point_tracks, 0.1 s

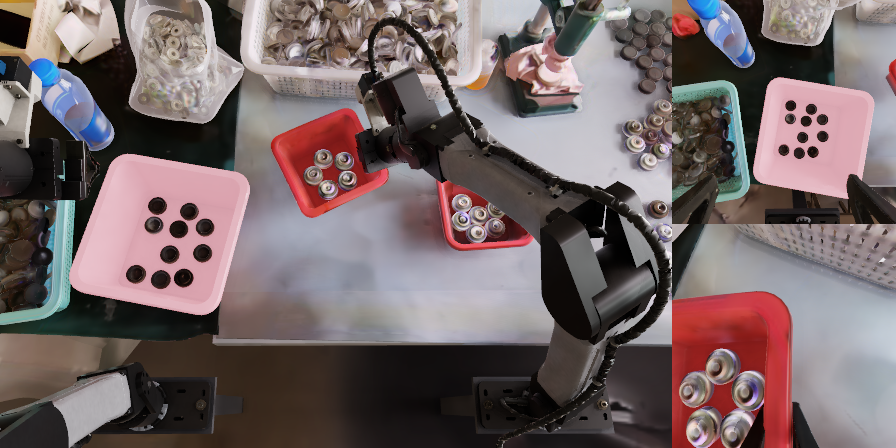R 52 -129 866, -37 -9 92, 89 -32 33, 16. L -341 -67 611, 0 -11 99, 100 2 0, 93. Camera 863, -1 -34 -94
0: (401.4, 144.0, 0.755)
1: (357.5, 150.9, 0.860)
2: (375.8, 145.3, 0.872)
10: (-16.0, 168.4, 0.492)
11: (99.7, 169.3, 0.611)
12: (5.5, 167.4, 0.611)

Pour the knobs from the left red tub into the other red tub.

0: (428.4, 112.4, 0.677)
1: (382.4, 125.2, 0.786)
2: (393.2, 121.0, 0.792)
